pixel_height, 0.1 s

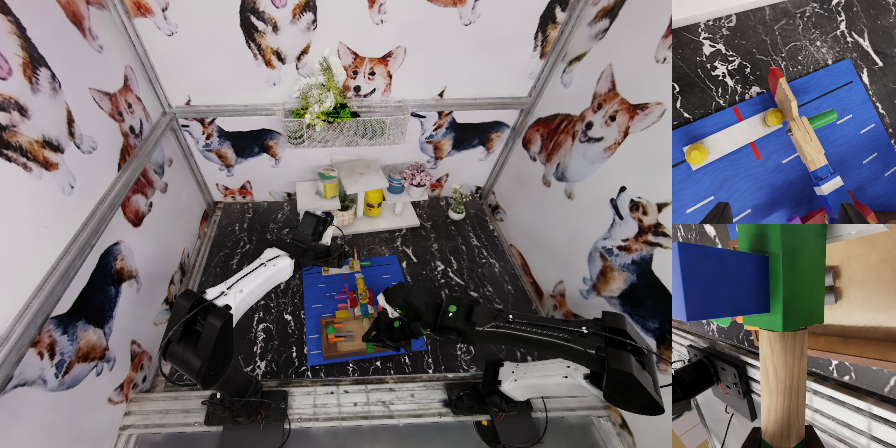R 73 733 264, -66 75 4, 75 66 -9, 17. L -11 692 492, 44 76 48, 89 -32 -32, 55. Camera 863, -1 75 66, 100 2 0

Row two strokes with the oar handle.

R362338131499511501497 L336255171500500500499
